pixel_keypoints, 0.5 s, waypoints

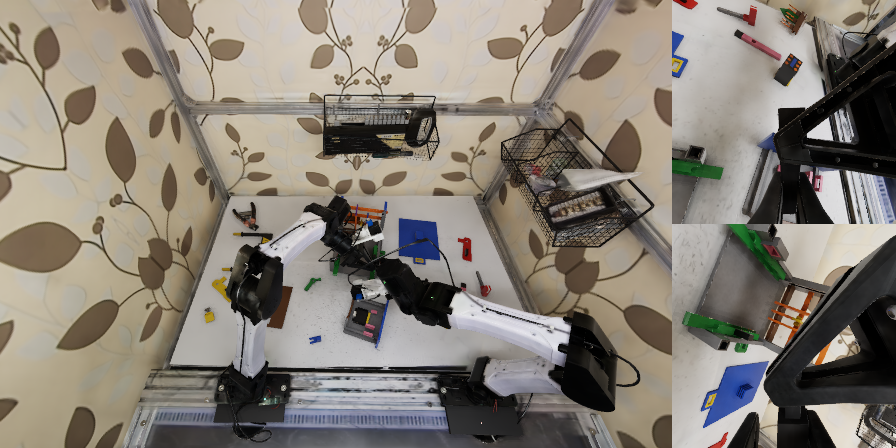R 134 120 799, -18 -31 93, -31 -88 -36, 28. L 100 122 809, 77 61 21, -8 42 -90, 9. Camera 889, -1 -63 -78

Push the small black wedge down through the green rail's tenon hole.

R566597482551576486546551482 L502527503533567507533561496
